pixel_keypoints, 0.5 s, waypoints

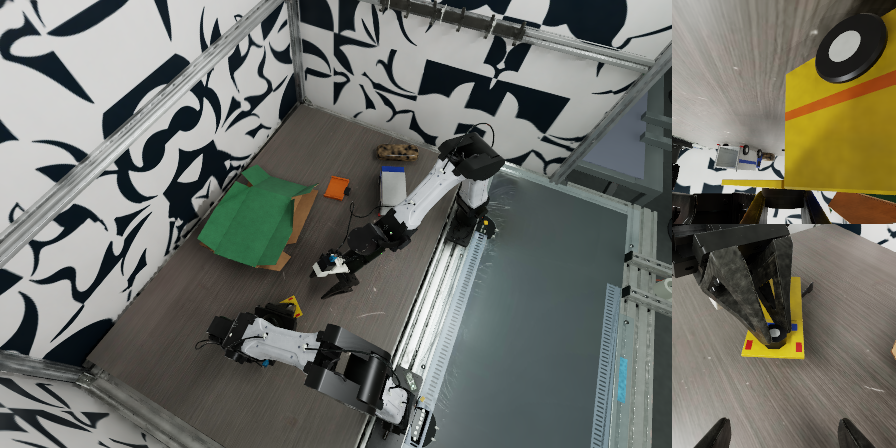R -43 159 881, -78 60 19, -48 -76 43, 64. L -120 217 866, 30 -20 93, -94 -24 25, 23. Camera 944, 0 -50 -87

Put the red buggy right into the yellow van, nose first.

R524550515498612523483569526 L443647503445623506455630518
